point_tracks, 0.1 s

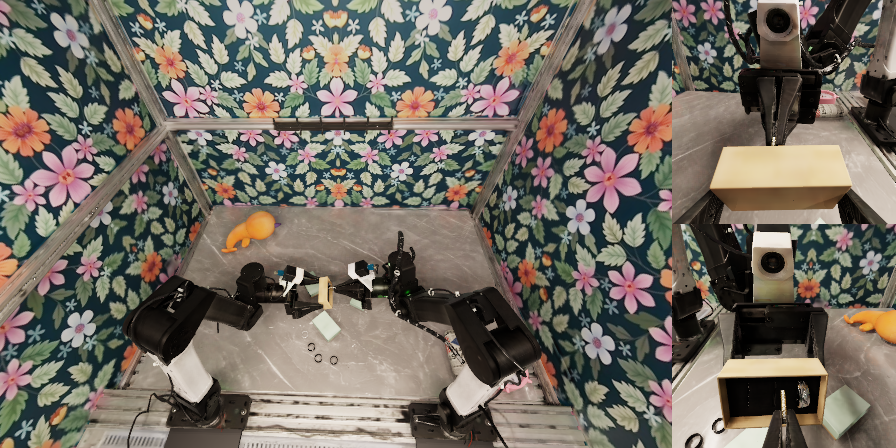R 7 181 764, -99 8 14, 4 -74 67, 2. L -46 193 768, 100 1 2, 1 73 -69, 76. Camera 853, -3 -67 -74
0: (382.3, 287.2, 0.747)
1: (338.5, 292.7, 0.757)
2: (338.8, 285.7, 0.772)
10: (276.2, 293.0, 0.765)
11: (318.7, 309.4, 0.735)
12: (319.9, 278.4, 0.801)

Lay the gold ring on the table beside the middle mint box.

0: (391.1, 291.2, 0.739)
1: (347.0, 298.0, 0.753)
2: (347.0, 291.2, 0.766)
10: (276.2, 293.1, 0.766)
11: (318.7, 309.2, 0.736)
12: (320.0, 278.8, 0.800)
